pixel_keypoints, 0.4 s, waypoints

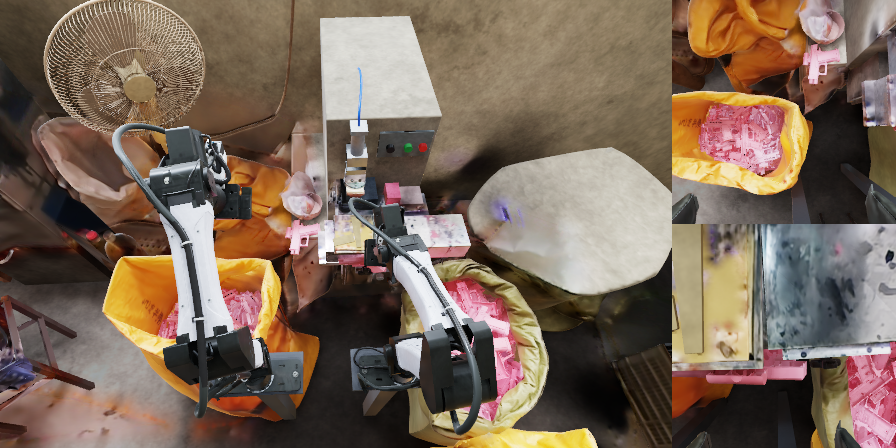R 123 77 936, 1 10 100, 100 1 -1, 63. L -236 -36 755, -4 7 100, 100 0 4, 92. Camera 888, 1 -55 -84

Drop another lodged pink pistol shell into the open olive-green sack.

R537556508520552511555552502 L370462500415474500361474500
